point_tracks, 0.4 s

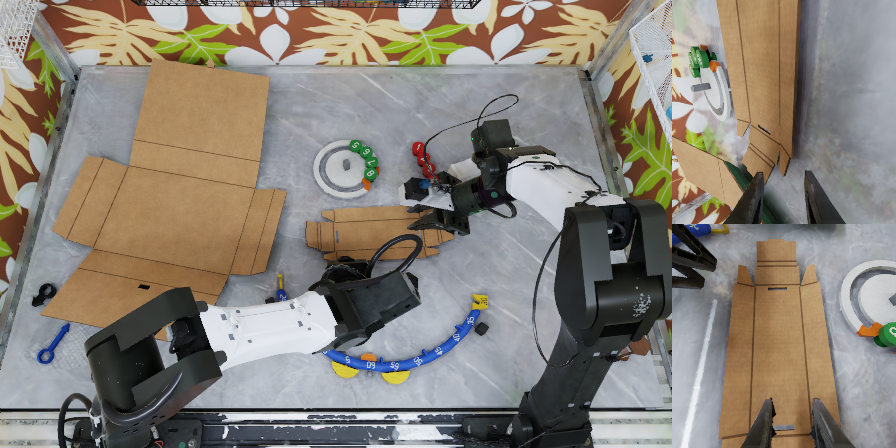R 143 -11 886, -71 29 65, -3 -93 38, 29. L 16 77 852, -4 -35 93, 5 93 36, 25. Camera 854, 0 -41 -91
0: (473.6, 196.3, 0.808)
1: (416.1, 230.4, 0.877)
2: (413.5, 205.7, 0.895)
10: (349.4, 303.3, 0.740)
11: (345.8, 280.0, 0.860)
12: (344.6, 256.7, 0.844)

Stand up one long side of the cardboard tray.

0: (472.3, 197.9, 0.808)
1: (414.5, 233.1, 0.873)
2: (411.7, 208.8, 0.893)
10: (350.3, 304.6, 0.742)
11: (345.6, 281.3, 0.862)
12: (345.0, 258.5, 0.847)
